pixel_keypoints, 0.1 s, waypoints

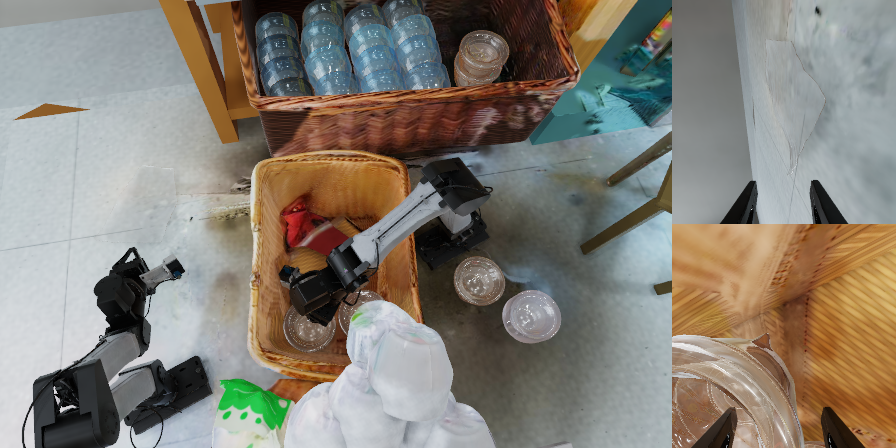R -42 197 998, -28 48 83, 43 -71 56, 61. L -490 81 1038, -26 -66 71, 12 70 70, 40. Camera 1079, 0 -38 -92

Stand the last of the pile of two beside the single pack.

R496599502481630521485619486 L298606499307563502295536497
